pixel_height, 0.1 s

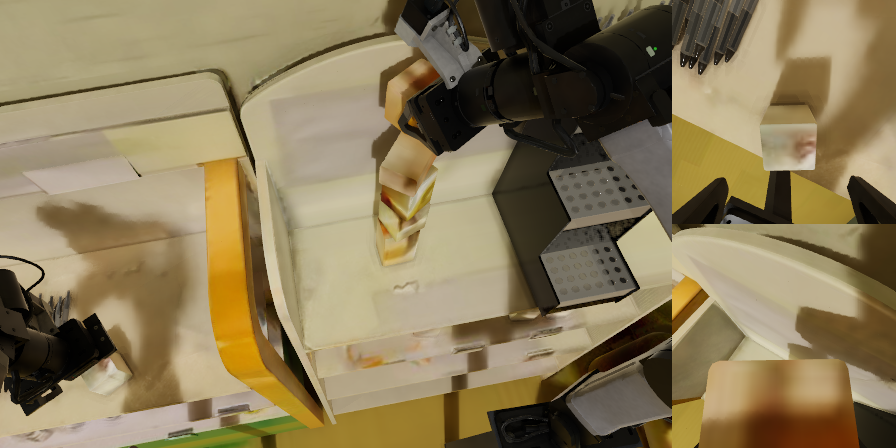R 83 403 372, -44 73 52, 76 -1 65, 55. L -424 675 133, -8 99 8, 76 1 65, 89. Camera 777, -5 88 48, 100 5 0

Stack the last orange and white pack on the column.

R423116369499496500477 L083367103500499499501
